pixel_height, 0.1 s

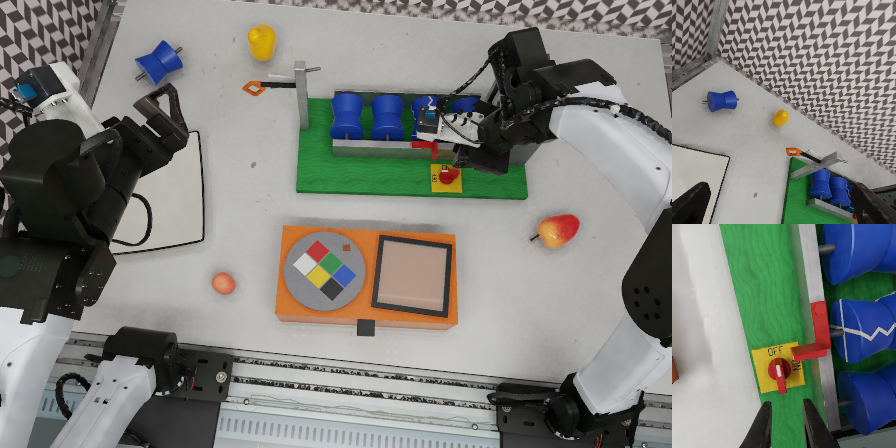R 209 701 366, -29 95 13, 19 -8 98, 21. L -228 506 324, 6 34 94, 84 -52 14, 92. Camera 799, 1 94 33, 100 -1 0

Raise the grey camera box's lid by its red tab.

R462133138518543515500 L141110293
